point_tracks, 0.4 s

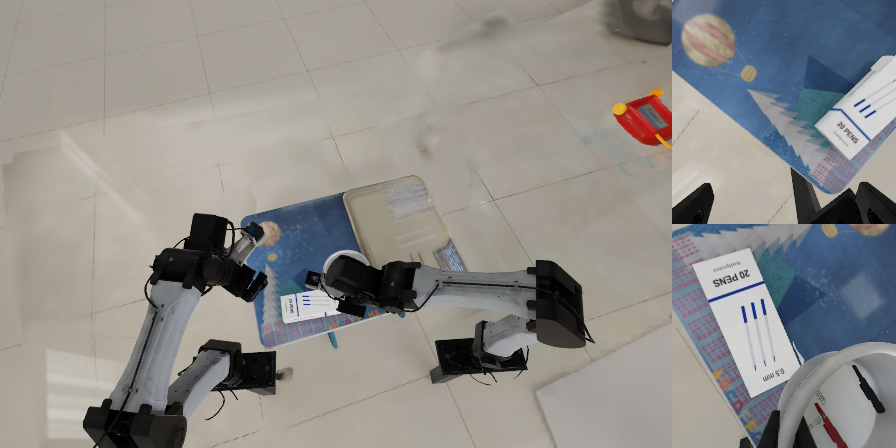R 8 160 837, -40 17 90, 24 -93 28, 10. L -205 116 814, 24 19 95, 83 47 -31, 93. Camera 933, -2 -49 -87
0: (363.1, 291.1, 0.729)
1: (337.9, 296.9, 0.833)
2: (340.8, 284.7, 0.841)
10: (219.4, 270.6, 0.699)
11: (266.8, 286.8, 0.796)
12: (230.5, 261.6, 0.831)

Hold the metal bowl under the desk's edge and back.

0: (363.6, 262.1, 0.756)
1: (339.9, 266.5, 0.863)
2: (342.8, 258.8, 0.868)
10: (218.3, 267.7, 0.694)
11: (267.1, 282.6, 0.791)
12: (230.3, 257.3, 0.825)
